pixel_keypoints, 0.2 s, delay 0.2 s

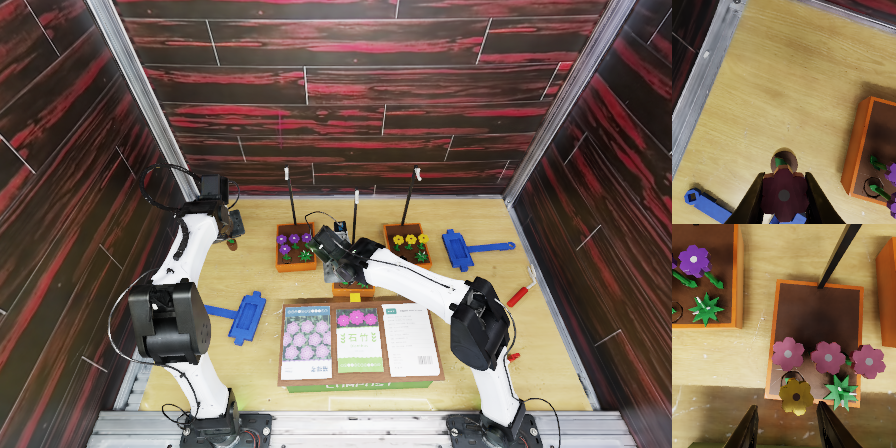R 16 118 903, -6 13 99, 100 -7 7, 44. L -302 21 932, -17 18 97, 94 -27 21, 30. Camera 914, 0 -63 -78

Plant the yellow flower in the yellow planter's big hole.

R513568509495571507521568507 L385500500399509498386514502
